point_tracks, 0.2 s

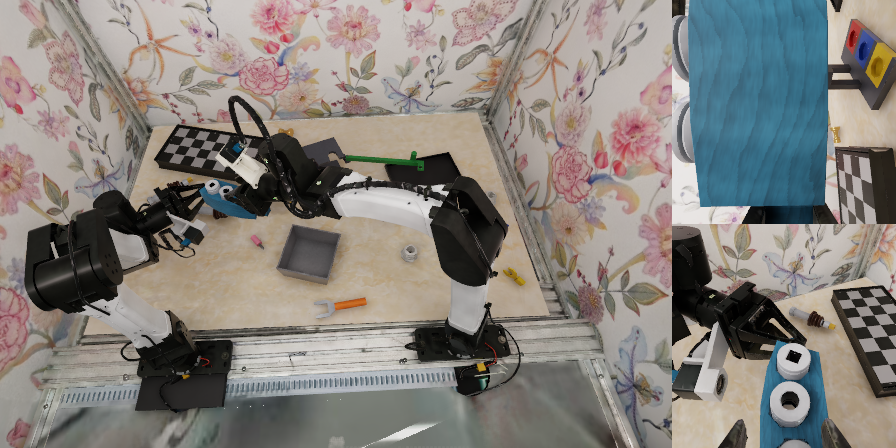R -211 -74 748, -85 -3 53, 36 -78 52, 44. L -314 -76 840, 76 -54 36, 0 55 83, 24. Camera 834, -3 -53 -85
0: (278.8, 187.2, 0.684)
1: (227.6, 199.9, 0.732)
2: (242.8, 177.9, 0.765)
10: (154.5, 218.6, 0.797)
11: (205.6, 197.4, 0.858)
12: (199.7, 185.5, 0.821)

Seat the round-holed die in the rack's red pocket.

0: (273.8, 187.6, 0.696)
1: (224.0, 200.7, 0.744)
2: (239.3, 178.9, 0.778)
10: (154.5, 218.6, 0.797)
11: (204.1, 194.2, 0.848)
12: (201.4, 188.8, 0.831)
